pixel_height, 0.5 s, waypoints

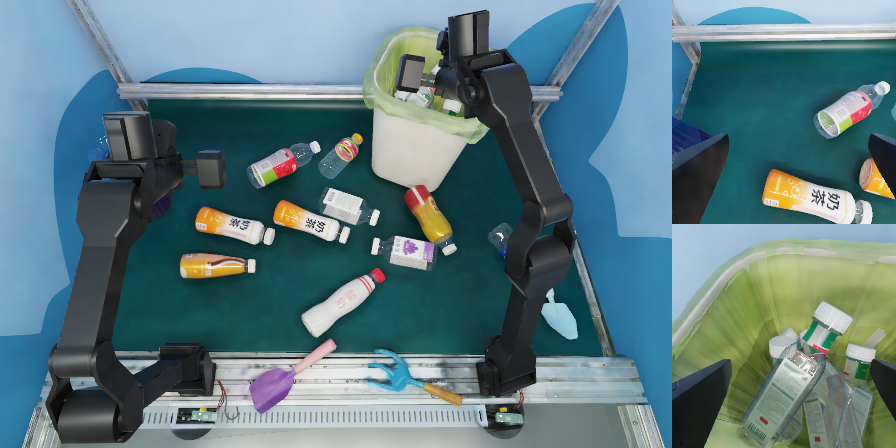R 210 544 610, -5 61 79, 99 14 -4, 86. L -269 582 429, 0 65 76, 100 0 0, 86. Camera 863, 2 89 46, 100 -2 0

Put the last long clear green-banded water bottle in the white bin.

R441079341500491493501 L183160281500500500500
